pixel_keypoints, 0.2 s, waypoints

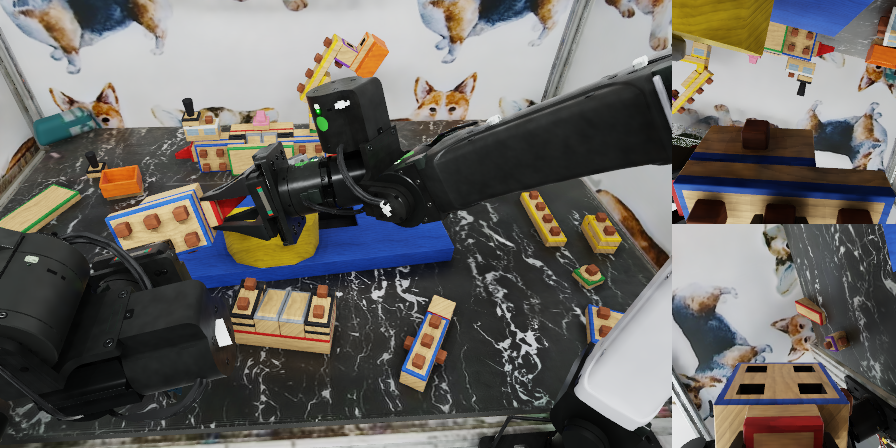R -136 -17 495, -96 18 23, 26 88 39, 31. L -188 31 459, -8 -41 91, -97 26 4, 13. Camera 505, 0 -74 -67

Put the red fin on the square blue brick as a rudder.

R482446503373434494395517511 L283647500317547500335539501
